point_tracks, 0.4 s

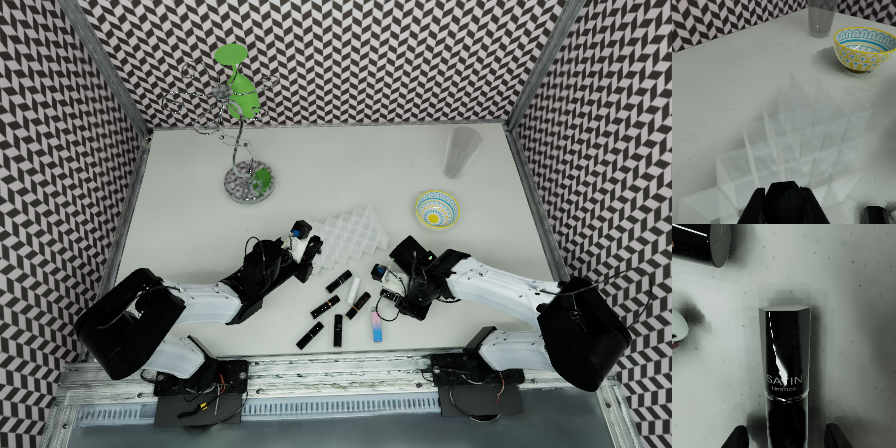R 171 190 948, -14 43 89, 48 -76 44, 42. L -48 44 931, 62 -45 65, 75 58 -32, 19. Camera 933, 0 -50 -86
0: (424.6, 289.3, 0.840)
1: (402.3, 314.4, 0.934)
2: (412.6, 292.5, 0.961)
10: (279.4, 269.5, 0.853)
11: (321.7, 247.8, 0.924)
12: (309.4, 237.9, 0.937)

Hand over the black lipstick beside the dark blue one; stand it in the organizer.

0: (421.7, 287.5, 0.846)
1: (400.6, 313.8, 0.938)
2: (410.9, 291.7, 0.966)
10: (281.7, 270.8, 0.863)
11: (321.2, 248.5, 0.939)
12: (312.5, 241.8, 0.948)
